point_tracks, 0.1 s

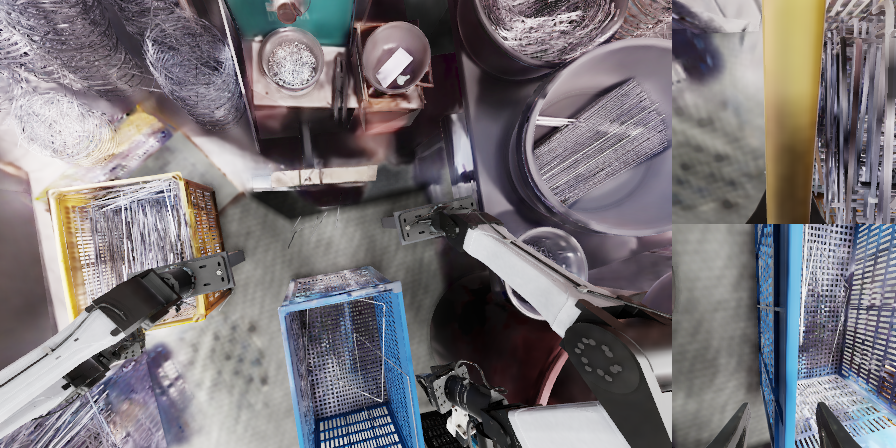R 238 395 598, -33 24 91, -92 15 -37, 49. L -590 312 690, -30 4 95, -17 -98 -1, 13. Camera 554, 10 -1 -99
0: (465.8, 395.1, 0.488)
1: (437.0, 369.8, 0.611)
2: (416.6, 380.3, 0.585)
10: (115.5, 345.9, 0.575)
11: (139.4, 322.0, 0.690)
12: (141.4, 332.7, 0.690)

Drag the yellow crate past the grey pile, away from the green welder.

0: (465.8, 395.1, 0.488)
1: (437.1, 369.7, 0.611)
2: (416.5, 380.3, 0.585)
10: (111.6, 354.6, 0.551)
11: (135.0, 331.4, 0.664)
12: (136.7, 338.1, 0.665)
